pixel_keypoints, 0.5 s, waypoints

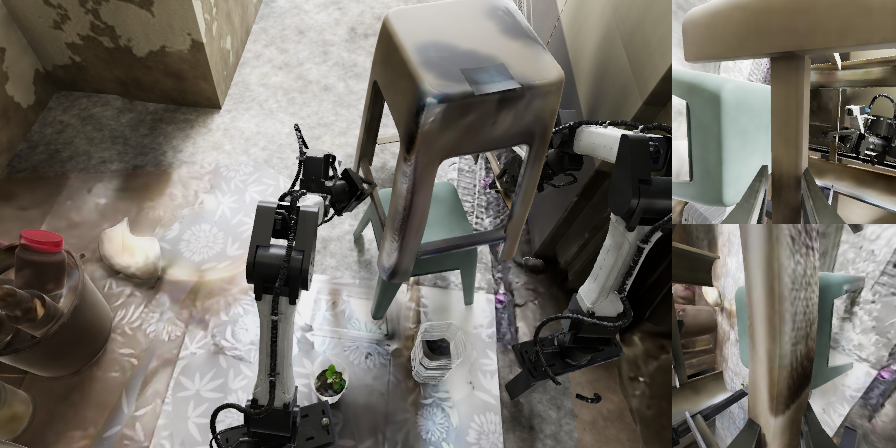R 384 -88 1110, -63 31 71, 78 22 59, 22. L 78 -83 1097, 74 -16 65, 47 -58 -67, 25. Camera 1264, 0 -55 -84

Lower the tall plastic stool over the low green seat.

R705419498654448499659452487 L495455500534442511529449496
